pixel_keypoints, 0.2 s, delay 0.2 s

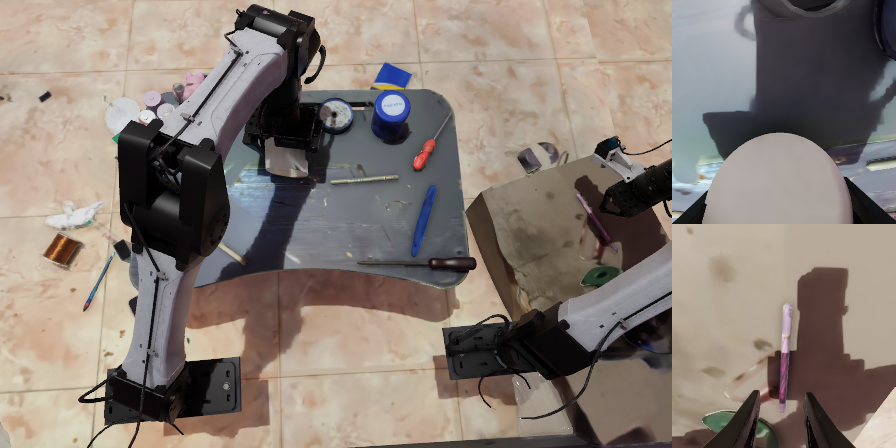R 567 -39 826, -3 27 96, 89 -43 15, 33. L -89 -127 720, -3 44 90, 99 12 -2, 78. Camera 966, 3 -26 -97

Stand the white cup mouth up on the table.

R820439500764479500782465499 L444326502482401501420391502
